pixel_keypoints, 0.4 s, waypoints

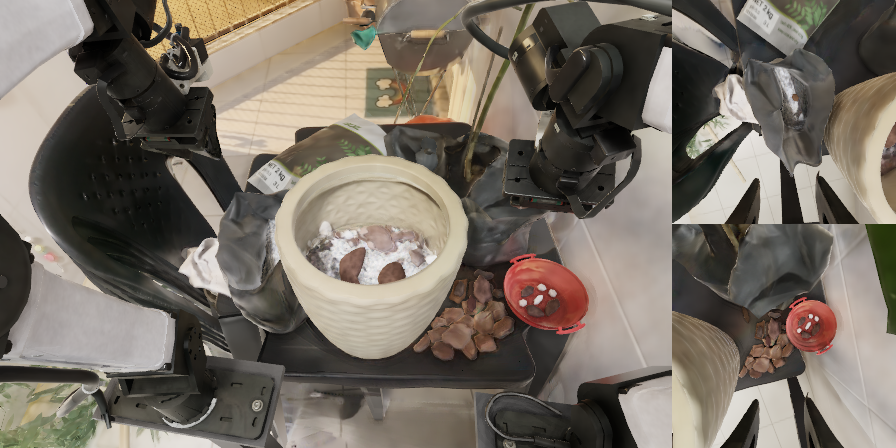R 247 -27 491, 23 31 92, 95 13 -29, 31. L -181 -98 539, 19 36 91, 97 5 -22, 36. Camera 707, -8 -63 -77

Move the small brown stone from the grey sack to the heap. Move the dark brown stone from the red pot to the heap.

R703526782681562714713575709 L363415722415485671386482668
